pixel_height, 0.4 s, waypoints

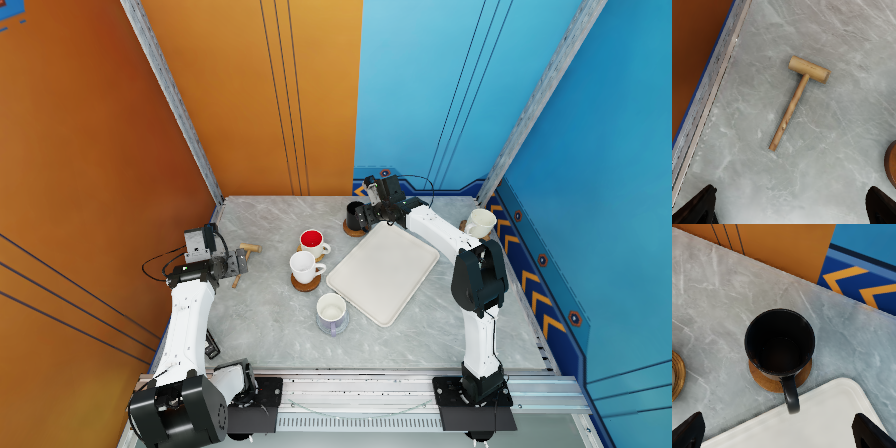R 113 708 648, -30 71 64, 90 -1 43, 92. L -323 685 423, -16 78 60, 97 0 25, 92. Camera 883, 0 77 64, 100 0 0

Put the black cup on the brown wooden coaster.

R370213172497500500501 L225263198500500500501
